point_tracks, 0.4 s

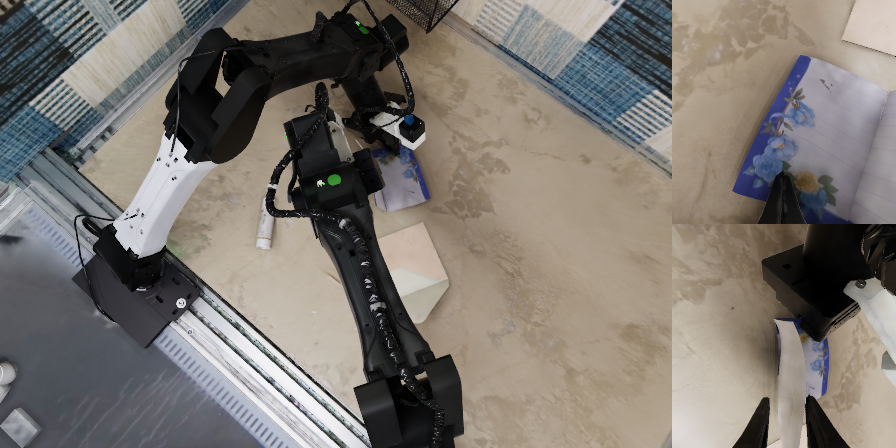R 47 -87 724, 36 -26 90, 84 -33 -43, 27. L 107 -142 809, 47 64 60, -73 67 -15, 0. Camera 771, 1 -22 -98
0: (338.3, 184.5, 0.617)
1: (351.9, 177.4, 0.734)
2: (376.3, 166.8, 0.714)
10: (365.9, 95.9, 0.737)
11: (389.2, 152.0, 0.808)
12: (396.7, 145.2, 0.811)

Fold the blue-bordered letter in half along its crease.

0: (338.1, 185.1, 0.620)
1: (352.2, 178.4, 0.738)
2: (375.9, 168.0, 0.718)
10: (364.2, 97.7, 0.740)
11: (386.5, 153.1, 0.813)
12: (393.9, 146.3, 0.816)
